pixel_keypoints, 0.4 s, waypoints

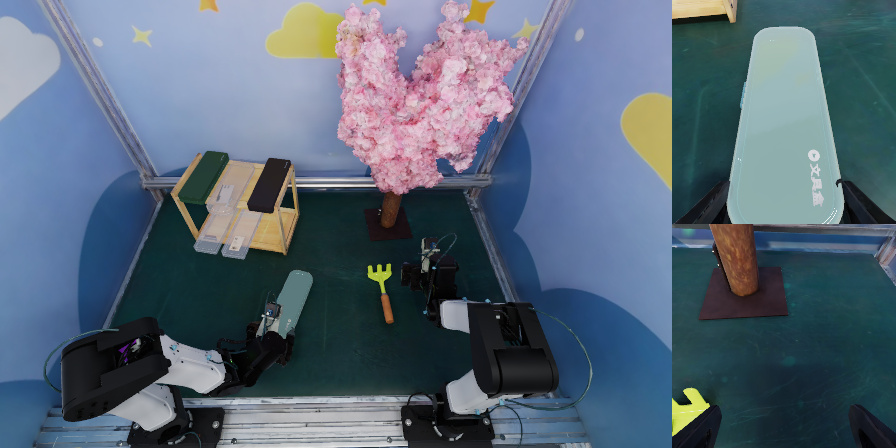R 249 120 951, 3 -31 95, 100 -2 -4, 92. L -153 280 886, 21 -23 95, 96 23 -16, 75. Camera 885, 1 -63 -77

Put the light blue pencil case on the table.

R596592500 L424695499453657502432648494
